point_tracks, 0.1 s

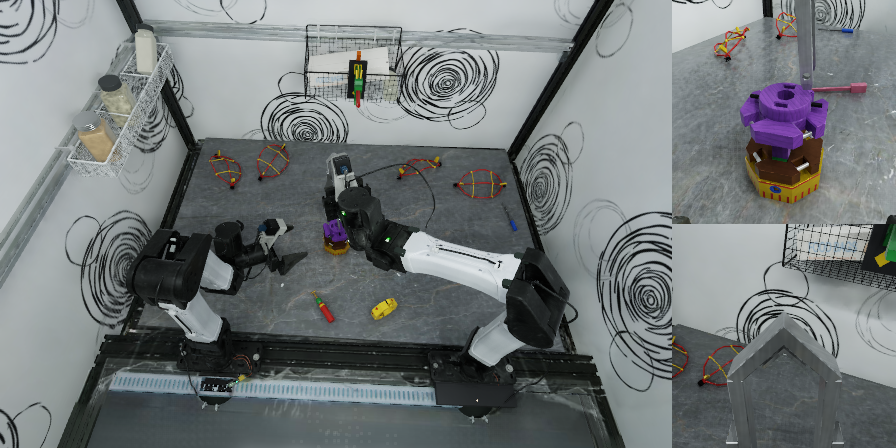R 4 -105 808, -28 -71 65, 95 -28 10, 35. L -108 45 951, 87 -27 42, 46 75 -48, 89. Camera 930, 1 -55 -84
0: (354.3, 214.1, 0.730)
1: (326.1, 180.9, 0.805)
2: (349.5, 174.3, 0.811)
10: (252.0, 254.8, 0.900)
11: (304.2, 257.3, 0.924)
12: (287.4, 225.7, 0.977)

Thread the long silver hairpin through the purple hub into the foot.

0: (353.7, 211.2, 0.720)
1: (335.2, 171.6, 0.791)
2: (344.3, 170.1, 0.794)
10: (252.0, 254.8, 0.900)
11: (304.3, 257.4, 0.924)
12: (287.4, 225.6, 0.977)
